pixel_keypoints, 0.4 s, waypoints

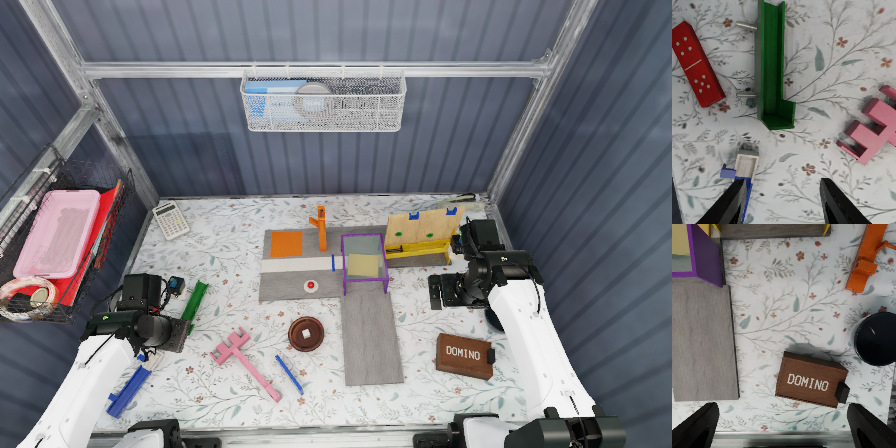R 257 159 790, 0 37 93, 100 -1 0, 88. L -373 248 836, -10 31 94, 97 22 3, 51. Camera 925, -1 -63 -78

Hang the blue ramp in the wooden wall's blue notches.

R638592500593611500643609500 L312720527340720522321705526
